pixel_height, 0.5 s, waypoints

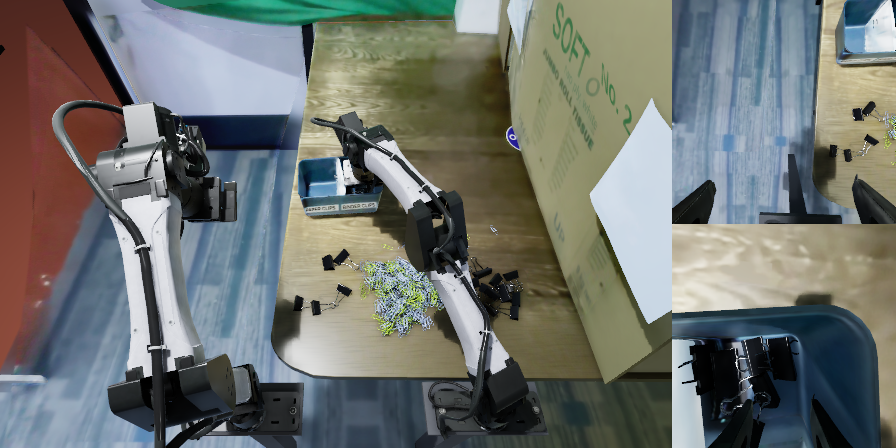R 62 805 694, 10 91 41, 99 -12 0, 37. L -237 545 416, -3 88 48, 100 2 3, 92. Camera 866, -2 82 57, 100 2 0

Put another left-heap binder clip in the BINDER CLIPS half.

R360158172515475503506 L203208321500500500500
